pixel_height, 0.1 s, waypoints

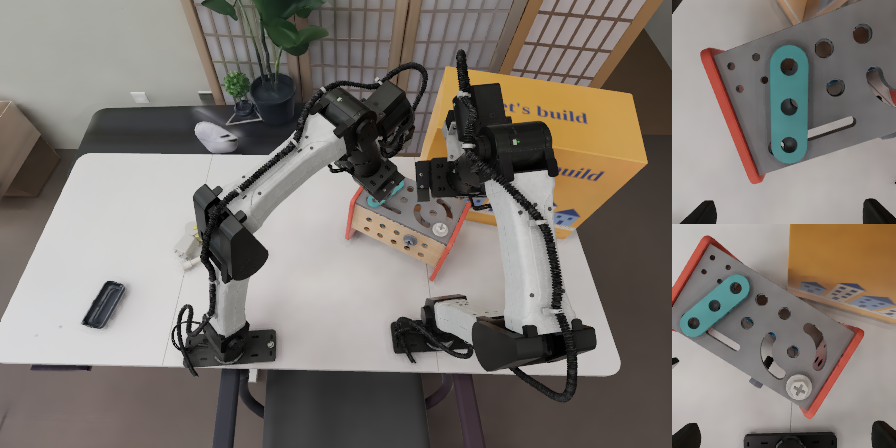R 201 562 408, -1 91 42, 100 -1 5, 94. L 72 620 463, 23 95 22, 67 1 -74, 79. Camera 862, -1 86 51, 100 1 0

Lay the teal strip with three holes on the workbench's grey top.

R447187300500500500500 L374178254502500497501
